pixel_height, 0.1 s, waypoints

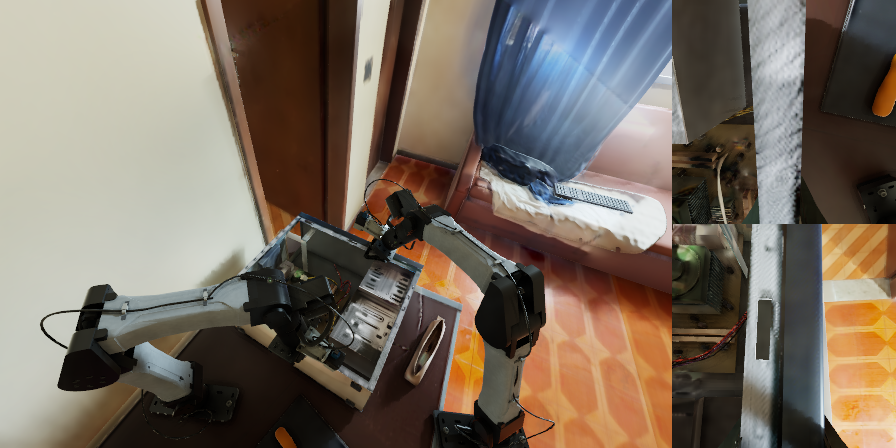R 122 635 494, -49 84 22, 47 5 88, 38. L -55 635 206, 19 98 -7, -49 3 -87, 15. Camera 804, 2 72 69, 100 -3 0

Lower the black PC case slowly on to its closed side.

R368249168507492504462 L315352155490490499485
